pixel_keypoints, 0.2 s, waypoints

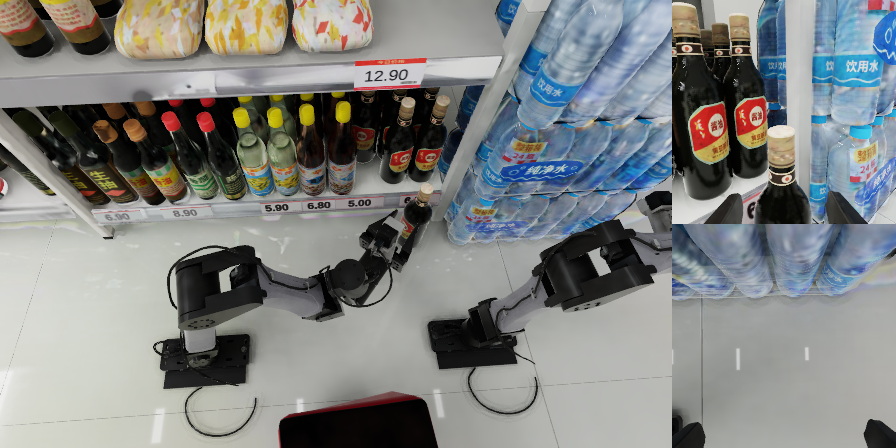R 593 55 764, -4 1 100, 100 -4 4, 92. L 141 -4 774, 59 -77 23, 80 53 -27, 50. Camera 787, 0 -47 -88

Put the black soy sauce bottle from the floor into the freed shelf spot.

R846547500764542500817539500 L544550530591497527561470529
